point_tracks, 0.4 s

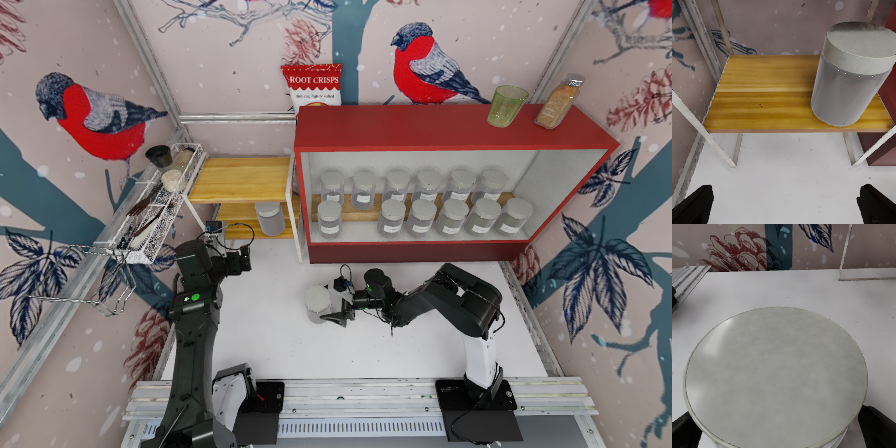R -32 241 849, -96 13 25, 7 -76 65, 91. L -292 66 762, -1 -40 92, 100 -1 0, 91. Camera 883, 0 -65 -76
0: (363.8, 299.7, 0.818)
1: (323.7, 319.7, 0.813)
2: (327.1, 285.8, 0.885)
10: (213.5, 272.3, 0.652)
11: (250.8, 247.6, 0.762)
12: (210.6, 248.2, 0.762)

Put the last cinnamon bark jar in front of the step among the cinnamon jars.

0: (354.2, 301.1, 0.827)
1: (314.3, 320.5, 0.822)
2: (318.9, 286.8, 0.895)
10: (213.6, 272.4, 0.652)
11: (251.0, 247.8, 0.763)
12: (210.6, 248.3, 0.762)
